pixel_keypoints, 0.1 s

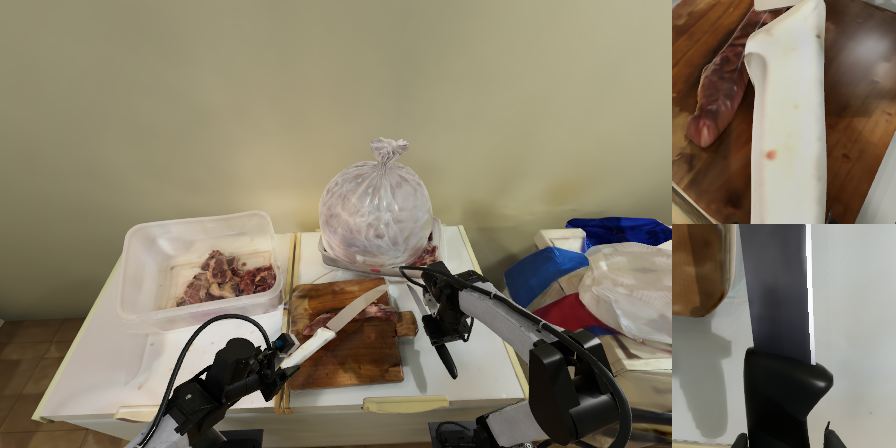R 270 302 805, 6 70 71, 98 -17 10, 31. L -108 332 745, 64 4 77, 60 59 -54, 35. Camera 886, -3 -67 -74

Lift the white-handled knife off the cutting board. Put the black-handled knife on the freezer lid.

R619639510604671515611670509 L429728508471704524466695498
